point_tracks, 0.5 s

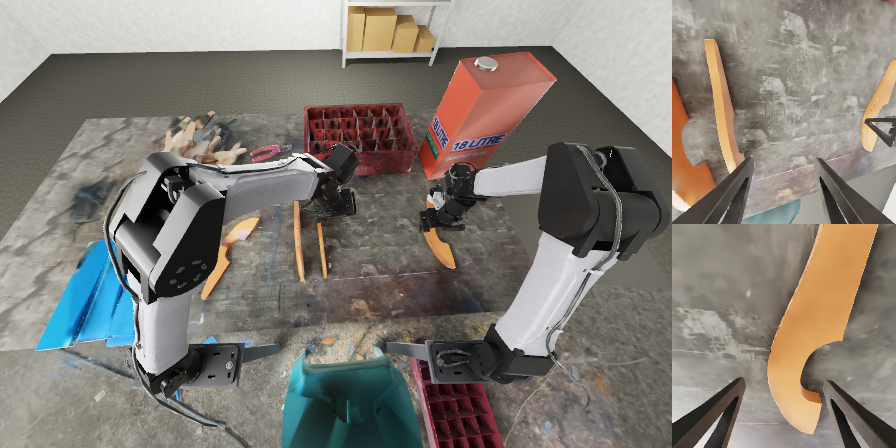R 329 19 729, -3 45 89, 100 -3 4, 81. L 14 -28 636, 26 28 92, 96 -19 -21, 63. Camera 683, 2 -46 -89
0: (451.2, 211.7, 0.622)
1: (418.7, 229.9, 0.727)
2: (447.9, 229.1, 0.731)
10: (329.0, 198.6, 0.525)
11: (354.5, 211.7, 0.627)
12: (327.3, 217.4, 0.645)

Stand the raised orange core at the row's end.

0: (447.5, 215.4, 0.641)
1: (419.9, 232.8, 0.746)
2: (441.6, 232.4, 0.749)
10: (329.0, 198.6, 0.525)
11: (354.6, 211.7, 0.627)
12: (327.1, 217.5, 0.645)
